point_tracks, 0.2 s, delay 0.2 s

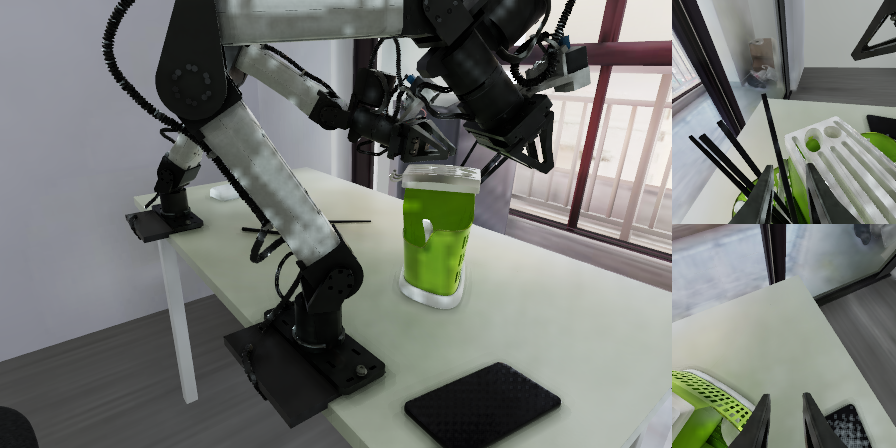R 259 -81 541, 69 62 38, 20 35 -92, 25. L 196 -129 747, 77 41 -49, -63 35 -70, 25. Camera 362, 0 -93 -36
0: (486.2, 92.3, 0.495)
1: (526.7, 157.7, 0.561)
2: (548.9, 165.0, 0.520)
10: (389.8, 131.0, 0.805)
11: (440.2, 154.5, 0.731)
12: (451.5, 148.7, 0.763)

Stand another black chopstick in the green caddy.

0: (484.0, 92.1, 0.497)
1: (524.6, 157.5, 0.563)
2: (546.7, 164.7, 0.521)
10: (389.3, 130.7, 0.811)
11: (439.1, 153.4, 0.735)
12: (450.8, 147.5, 0.767)
